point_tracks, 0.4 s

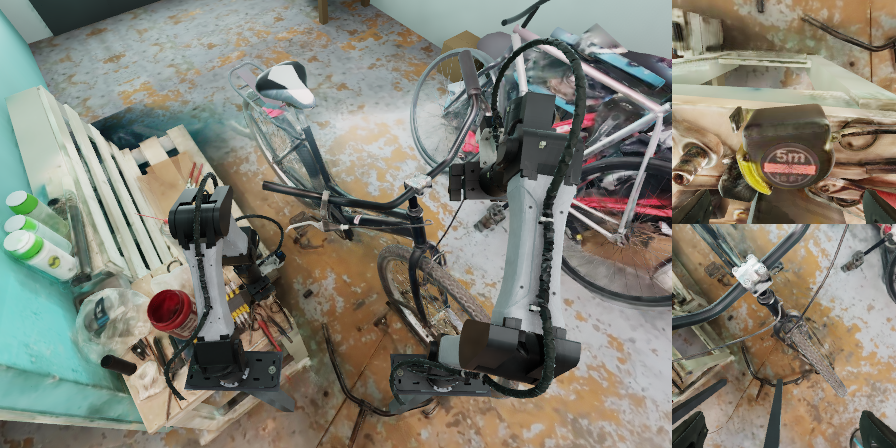R 270 -66 680, 3 7 100, 100 1 -3, 93. L -244 192 1108, 2 49 87, 66 65 -38, 93. Camera 1111, -3 -53 -85
0: (504.4, 176.3, 0.560)
1: (446.9, 189.2, 0.681)
2: (506.7, 189.6, 0.678)
10: (249.1, 271.2, 1.004)
11: (268.7, 298.7, 1.087)
12: (247.8, 272.7, 1.130)

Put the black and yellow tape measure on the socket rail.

10: (251.1, 273.7, 1.032)
11: (270.0, 301.6, 1.111)
12: (249.8, 276.6, 1.157)
